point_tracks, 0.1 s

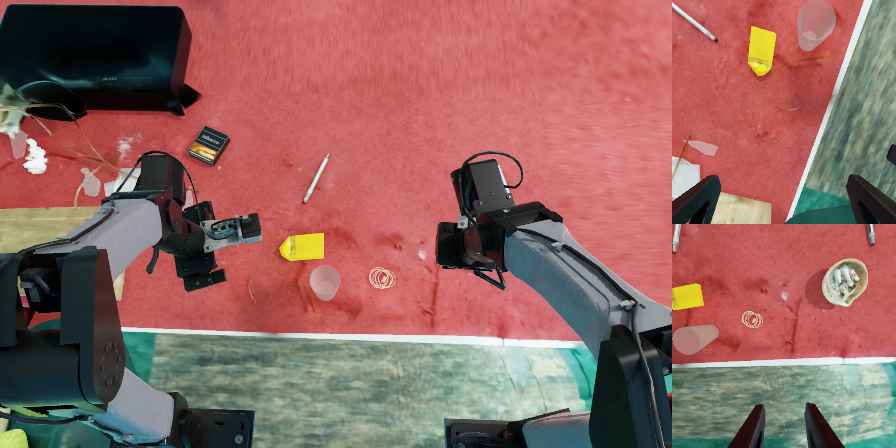R 202 46 810, 0 15 99, 100 8 -1, 31. L -207 51 852, 25 25 93, 25 92 -31, 91. Camera 1105, 0 -35 -94
0: (479.3, 243.6, 0.692)
1: (443.0, 250.4, 0.811)
2: (473.6, 252.7, 0.810)
10: (179.6, 237.5, 0.740)
11: (222.9, 283.6, 0.835)
12: (212.1, 223.9, 0.870)

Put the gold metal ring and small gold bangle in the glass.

0: (464.0, 247.0, 0.724)
1: (432.7, 254.5, 0.843)
2: (462.2, 257.4, 0.841)
10: (161.6, 237.7, 0.721)
11: (212.0, 286.1, 0.811)
12: (203.2, 224.5, 0.849)
